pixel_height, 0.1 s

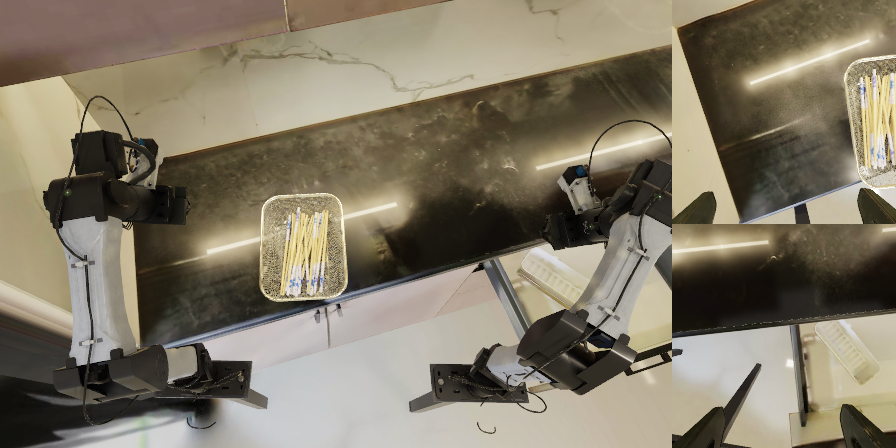R 460 737 370, -6 93 37, 98 -1 18, 76. L -333 683 393, 3 89 45, 100 -1 -4, 92. Camera 996, 0 89 46, 100 0 0

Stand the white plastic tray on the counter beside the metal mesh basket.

R568231245501485499494
